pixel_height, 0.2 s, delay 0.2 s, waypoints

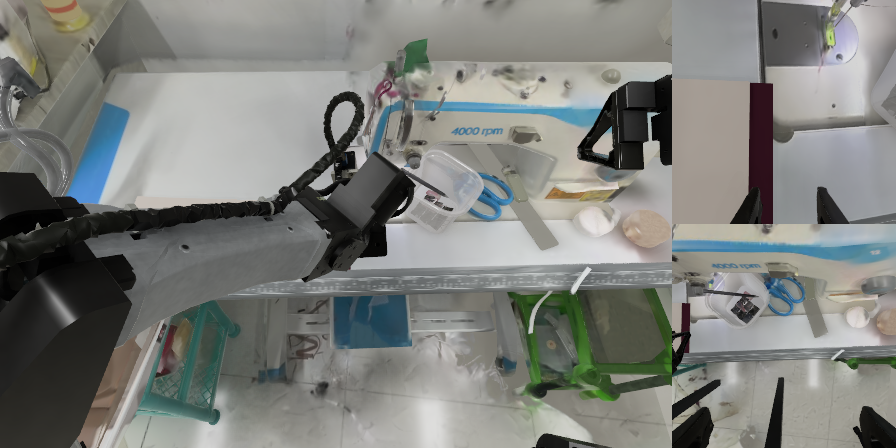R 287 257 236, -1 89 46, 100 0 1, 93. L 41 517 293, 16 84 52, 98 -18 -2, 36. Camera 566, 2 86 51, 100 -2 0

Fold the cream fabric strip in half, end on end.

L351249008498500501499
